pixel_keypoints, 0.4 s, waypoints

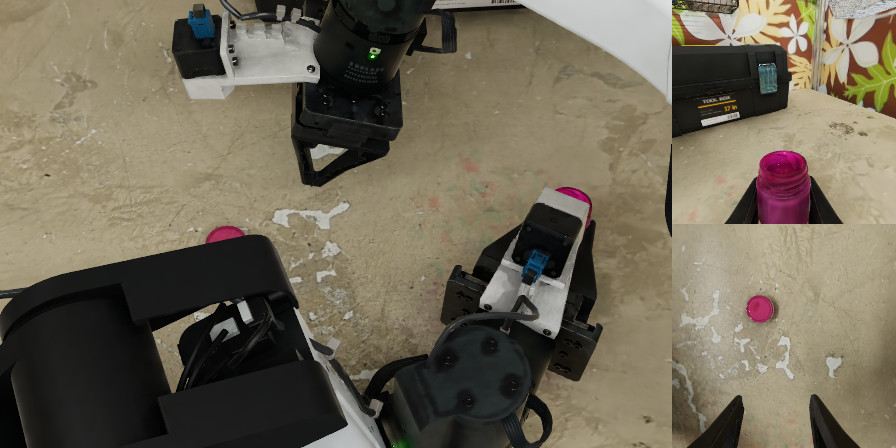R -14 -58 767, -30 55 78, -1 -82 57, 51. L 156 5 747, 45 -76 46, 90 38 -23, 33. Camera 716, 0 -54 -84

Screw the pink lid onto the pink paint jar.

R426306533419531534398410531 L657720498754528500692489498
